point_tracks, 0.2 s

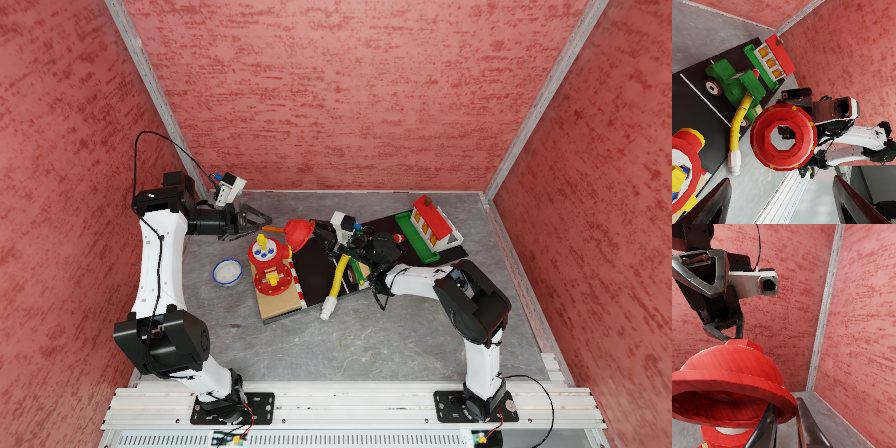R -61 3 772, -88 -46 -4, 40 -80 45, 13. L -173 0 706, 85 3 52, 51 -21 -83, 72. Camera 886, 1 -63 -78
0: (353.6, 246.6, 0.777)
1: (309.4, 230.2, 0.765)
2: (314.9, 219.9, 0.779)
10: (206.4, 222.2, 0.644)
11: (268.1, 219.7, 0.668)
12: (256.0, 227.8, 0.744)

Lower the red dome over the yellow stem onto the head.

0: (352.6, 246.6, 0.779)
1: (309.8, 227.5, 0.770)
2: (313.3, 221.3, 0.779)
10: (206.7, 223.0, 0.644)
11: (268.4, 220.1, 0.667)
12: (256.4, 228.0, 0.744)
